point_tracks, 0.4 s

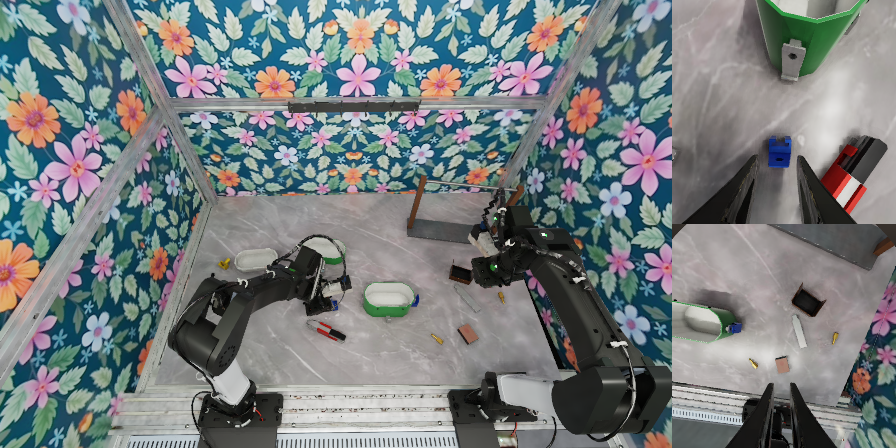R 365 137 764, -4 42 91, 98 -15 12, 17. L -19 235 904, 50 45 74, 20 77 -61, 38. Camera 888, -1 -63 -78
0: (506.8, 264.1, 0.655)
1: (473.6, 279.4, 0.762)
2: (487.2, 276.8, 0.766)
10: (306.8, 290.9, 0.816)
11: (331.6, 311.7, 0.887)
12: (328.0, 293.7, 0.922)

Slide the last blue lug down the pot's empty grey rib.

10: (310.3, 292.9, 0.831)
11: (334.2, 313.8, 0.901)
12: (330.5, 296.1, 0.937)
